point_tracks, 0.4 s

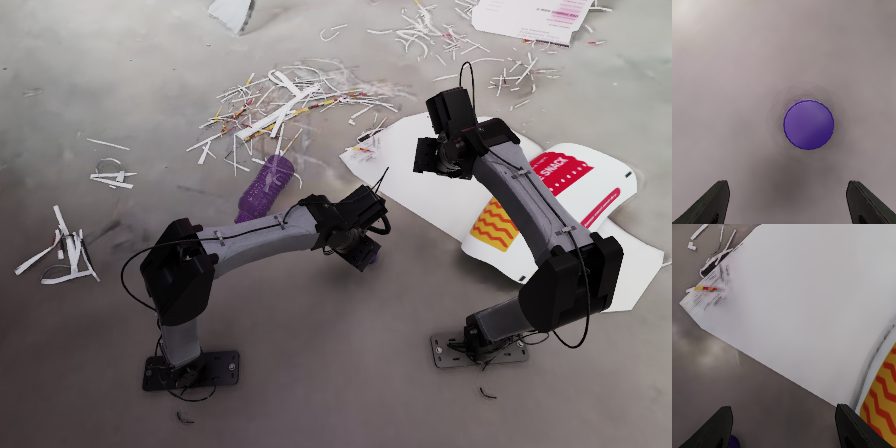R 218 -131 851, 5 -4 100, 99 15 -4, 69. L 41 50 898, 24 20 95, 76 56 -31, 76. Camera 898, -2 -49 -87
0: (451.7, 155.2, 0.731)
1: (417.4, 159.4, 0.853)
2: (459.2, 165.5, 0.849)
10: (342.5, 237.2, 0.784)
11: (371.2, 258.9, 0.883)
12: (337.9, 234.0, 0.913)

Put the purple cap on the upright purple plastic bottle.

0: (445.5, 165.4, 0.736)
1: (410.9, 170.7, 0.857)
2: (452.8, 174.5, 0.854)
10: (315.1, 213.3, 0.774)
11: (348.5, 239.0, 0.873)
12: (311.3, 214.6, 0.904)
